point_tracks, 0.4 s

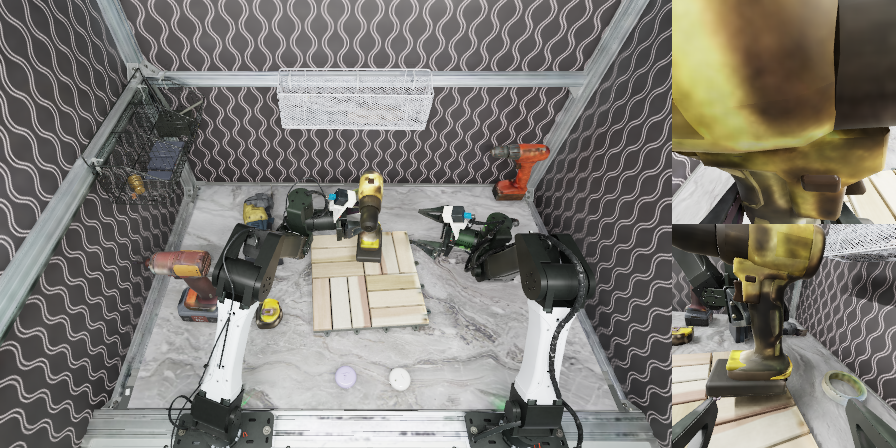R 219 7 932, -95 -26 17, 31 -82 48, 89. L 86 -20 920, 100 -7 2, 7 86 -50, 47. Camera 876, 0 -63 -78
0: (466.2, 238.9, 0.912)
1: (415.5, 244.4, 0.906)
2: (423.6, 209.9, 0.958)
10: (322.9, 219.4, 0.917)
11: (370.9, 227.5, 0.903)
12: (367.8, 205.4, 0.937)

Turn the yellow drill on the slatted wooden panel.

0: (457.9, 239.5, 0.926)
1: (408.8, 247.6, 0.914)
2: (414.6, 213.1, 0.971)
10: (323.1, 226.7, 0.949)
11: (368.4, 226.4, 0.949)
12: (367.2, 219.5, 0.961)
